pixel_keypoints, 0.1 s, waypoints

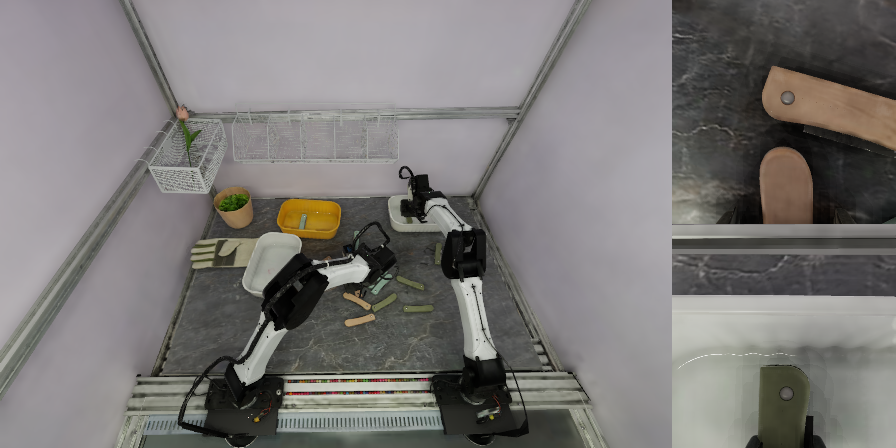R 301 -54 1137, -1 10 100, 100 1 1, 23. L 60 198 954, -16 27 95, 94 -25 23, 45. Camera 875, 1 -64 -77

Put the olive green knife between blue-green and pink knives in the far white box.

R581476504569483504574483504 L526581501527580502506590499
